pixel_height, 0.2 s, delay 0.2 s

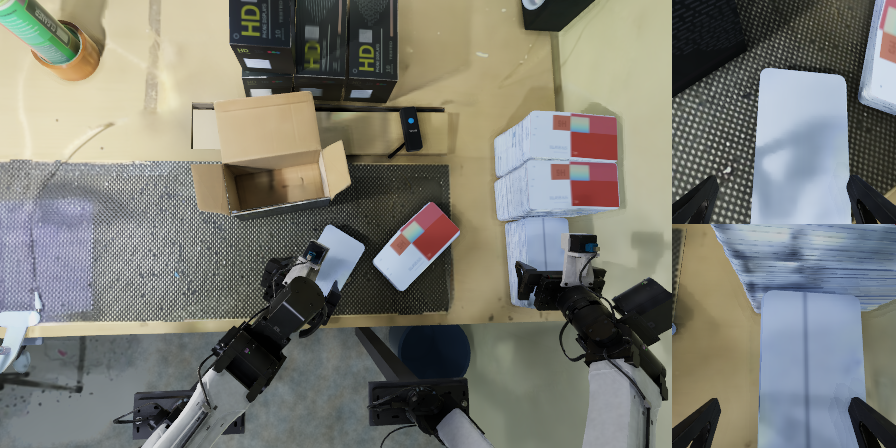R 467 666 -18, 8 84 54, 100 -10 1, 94. L 17 703 -32, 36 81 45, 87 -13 -47, 95. Camera 769, 9 99 9, 100 -9 0

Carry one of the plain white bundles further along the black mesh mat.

R557263113503500496501 L318271067501501500501
